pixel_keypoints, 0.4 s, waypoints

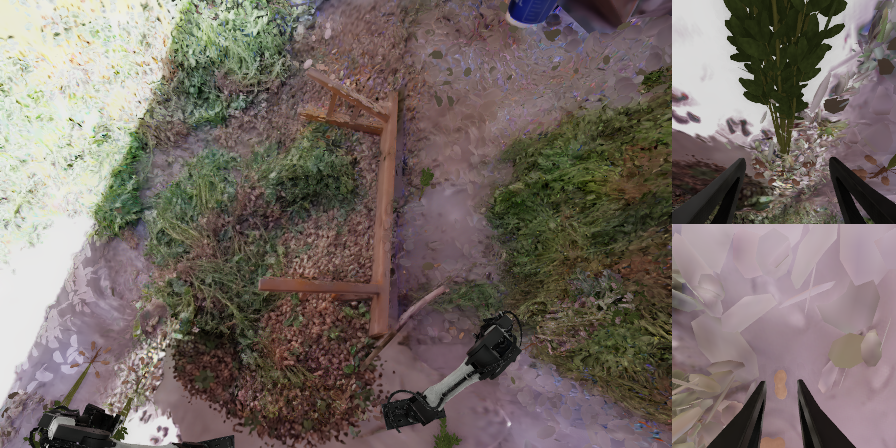R 597 510 1443, 21 56 80, -52 76 -39, 32. L -813 697 1284, 6 33 94, -96 -25 15, 85. Camera 1520, 0 -45 -89

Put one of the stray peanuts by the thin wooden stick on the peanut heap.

R648674507646680505642693509 L254797501266781500289794501
